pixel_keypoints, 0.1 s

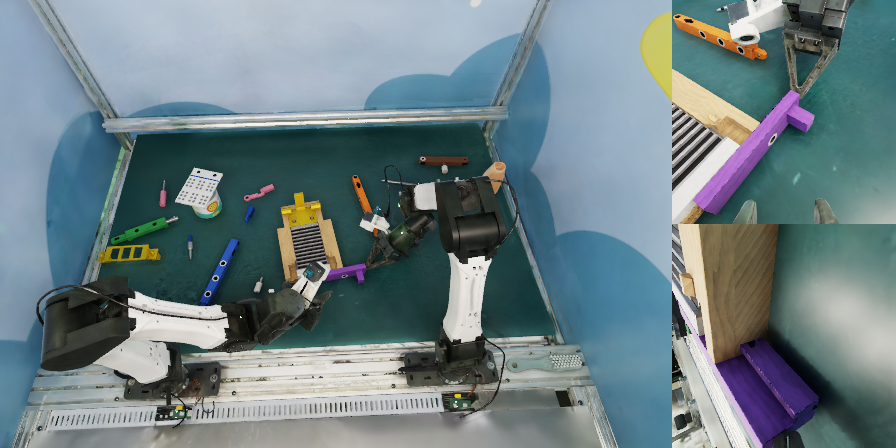R 87 104 1019, -70 64 31, 54 19 82, 0. L -30 148 902, 59 -29 75, 74 57 -36, 29. Camera 946, 0 -54 -84

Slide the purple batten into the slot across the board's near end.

R566516500529561501533562501 L450634500493607501480589499
